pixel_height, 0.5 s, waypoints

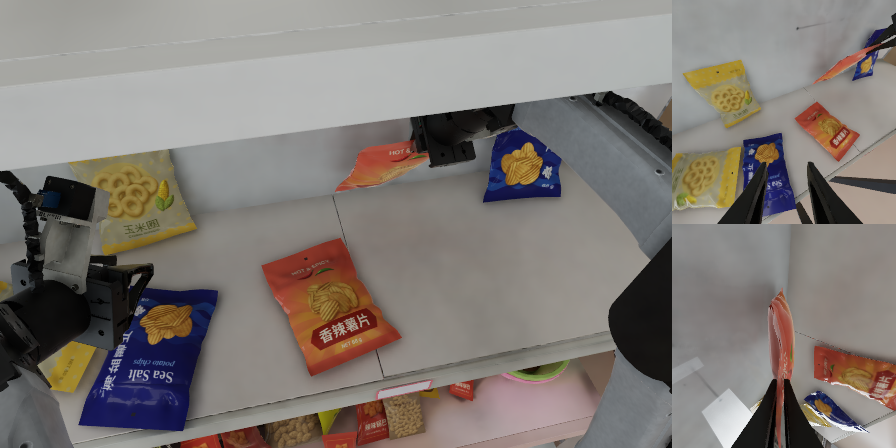R 117 443 525, -28 81 52, 21 58 -79, 9. L -220 404 278, 22 52 82, 97 -1 -25, 41. Camera 682, 0 76 64, 100 0 0

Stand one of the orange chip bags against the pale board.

R418156214485507491497 L126270278499500500499
